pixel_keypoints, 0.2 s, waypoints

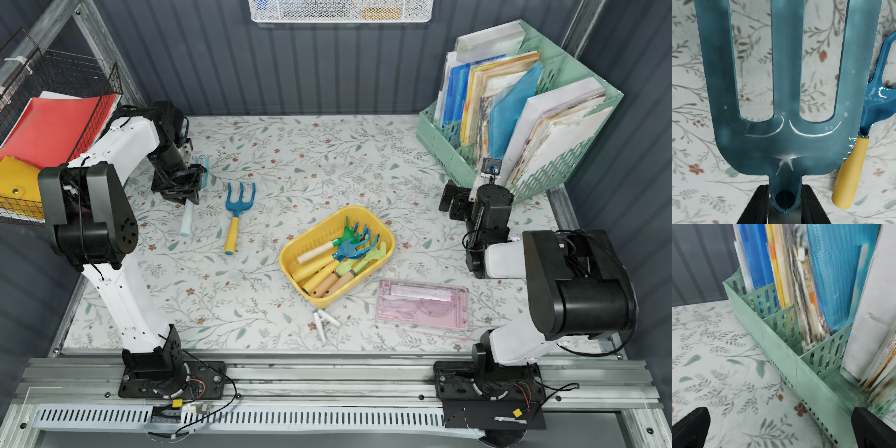R 303 -80 917, 13 -61 79, 99 15 -5, 90. L -334 -55 943, 3 51 86, 100 -8 1, 19. Camera 840, -3 -56 -83

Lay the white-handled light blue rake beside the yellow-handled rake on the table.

R642494500 L343438553365482547356484547
